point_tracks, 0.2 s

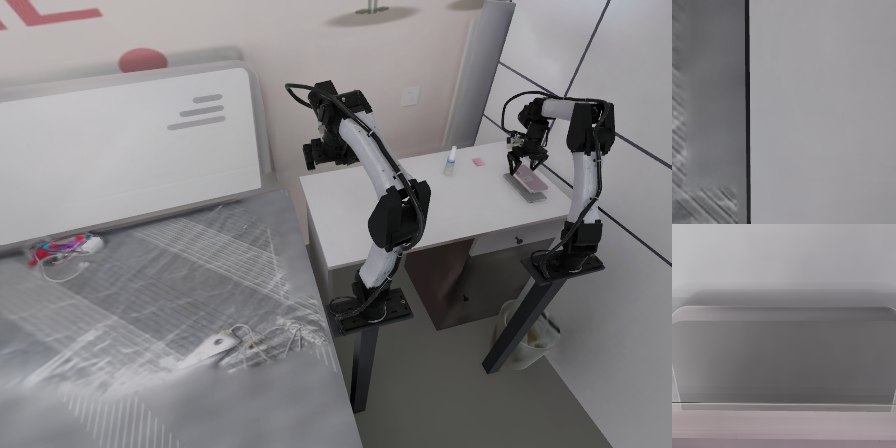R 690 -199 1350, 2 76 65, 97 -19 18, 79. L -16 -155 953, -11 29 95, 96 -20 17, 91. Camera 1061, 0 -70 -71
0: (532.8, 140.9, 1.272)
1: (510.5, 172.4, 1.341)
2: (533.8, 168.2, 1.359)
10: (334.7, 141.6, 0.838)
11: (350.4, 161.1, 0.962)
12: (309.2, 168.6, 0.943)

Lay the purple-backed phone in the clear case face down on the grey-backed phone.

0: (531.5, 146.5, 1.286)
1: (514.4, 176.7, 1.358)
2: (528.0, 174.3, 1.368)
10: (334.7, 141.6, 0.838)
11: (350.5, 161.1, 0.962)
12: (309.2, 168.6, 0.943)
